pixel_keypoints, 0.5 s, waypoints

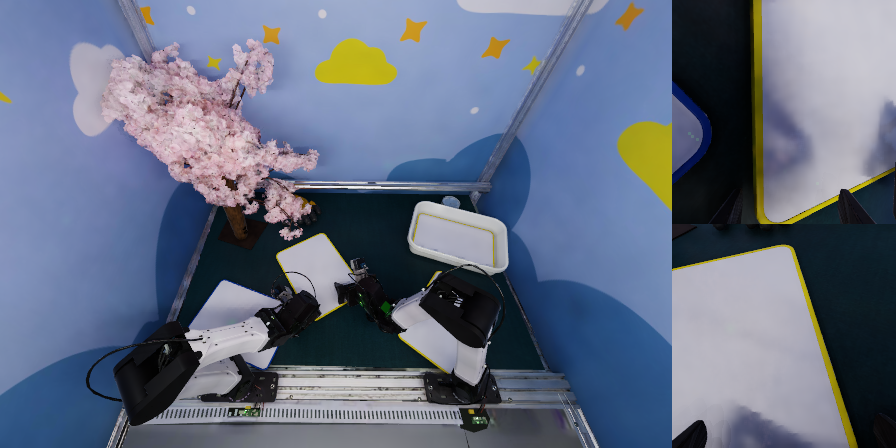R 48 198 948, -43 -28 86, 90 -20 39, 95. L -84 281 877, 26 8 96, 72 -67 -14, 56. Camera 888, 1 -63 -78

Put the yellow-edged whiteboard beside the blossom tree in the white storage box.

R532617513499592507531580510 L458647507481619506463644507
